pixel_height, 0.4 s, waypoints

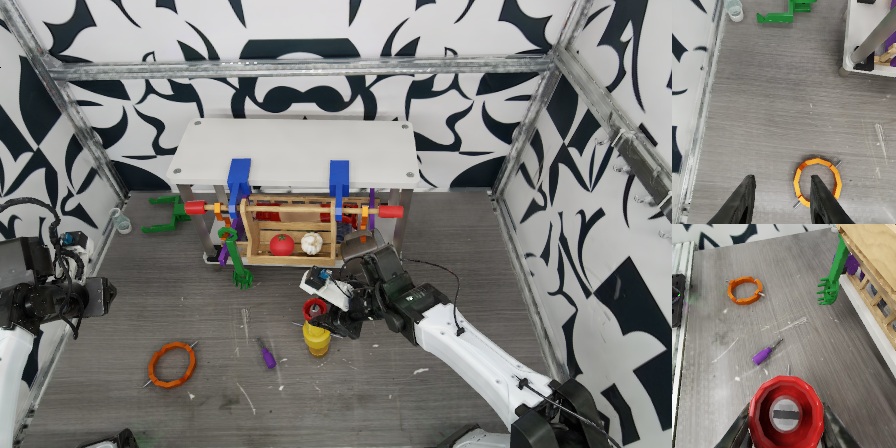R -39 702 359, -78 59 19, 25 1 97, 46. L -449 661 375, -6 82 58, 99 0 10, 40. Camera 889, 0 77 63, 100 1 0

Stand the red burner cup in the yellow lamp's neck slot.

R318314177501500500455 L100294227500500500499
